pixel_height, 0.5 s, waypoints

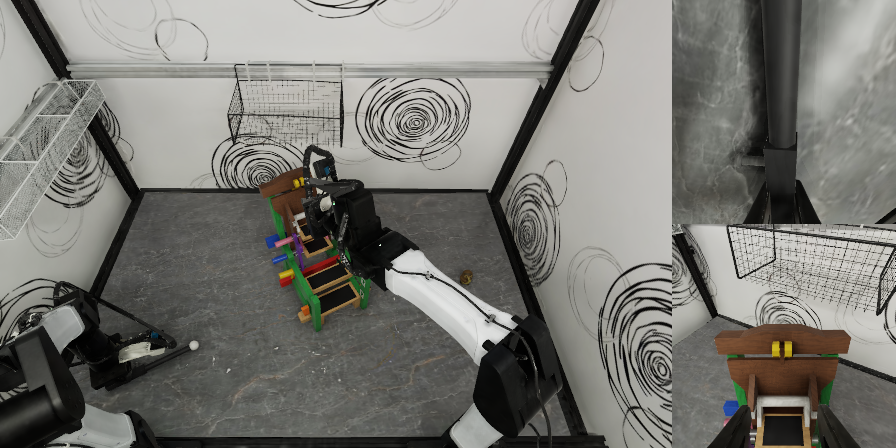R -35 579 546, -44 32 84, 88 0 47, 46. L -461 878 287, 5 100 -7, 49 -9 -87, 16. Camera 897, 1 77 64, 100 -1 0

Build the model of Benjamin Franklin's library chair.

R324202306493502500492 L122372039500501500484
